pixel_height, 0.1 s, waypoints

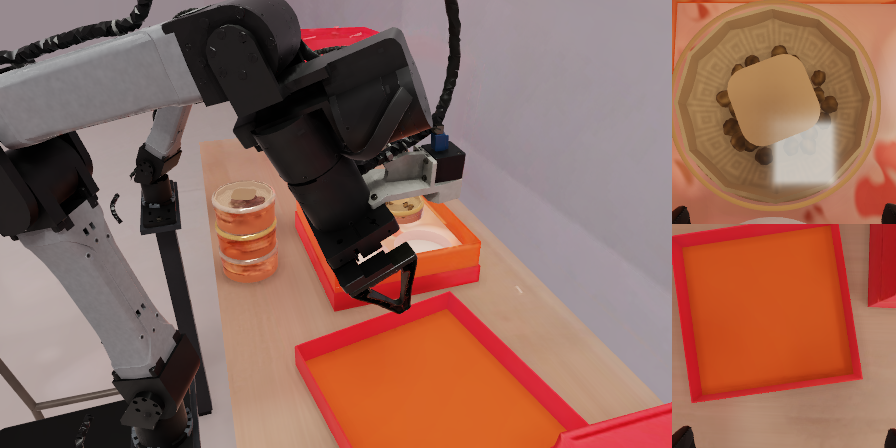R 45 292 372, 44 89 14, 30 1 -95, 93. L 78 492 866, 50 85 18, 32 1 -95, 92. Camera 586, 0 54 84, 100 -1 0

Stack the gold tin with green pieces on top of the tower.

R380271294501500500501 L373206075500500499501
